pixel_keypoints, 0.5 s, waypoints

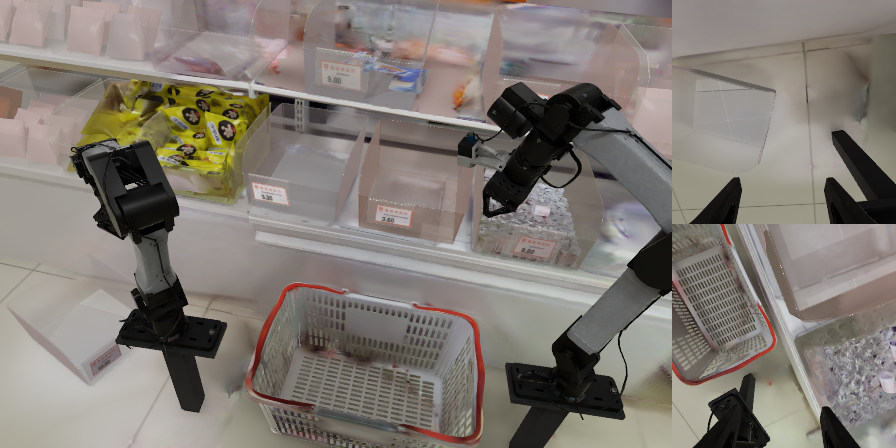R 304 -42 886, -17 52 84, 60 -62 51, 60. L -461 34 1066, -3 65 76, 94 28 -20, 60. Camera 1118, 4 -76 -64

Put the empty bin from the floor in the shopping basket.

R600410591581484588586438583 L274552573296613553274594559
